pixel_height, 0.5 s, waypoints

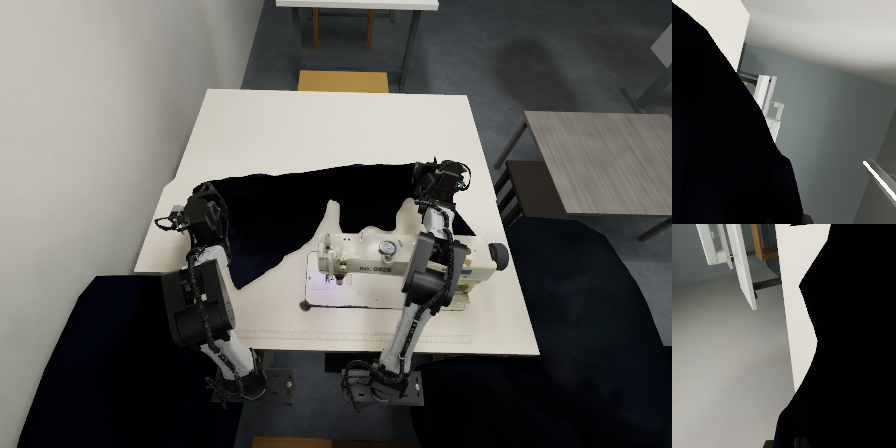R 267 762 681, -15 31 94, -11 94 -32, 9. L -353 740 576, -26 11 96, -28 -96 3, 9. Camera 953, 1 85 52, 100 -2 0

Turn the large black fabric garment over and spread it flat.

R411157170490501497491 L212177183475498496491
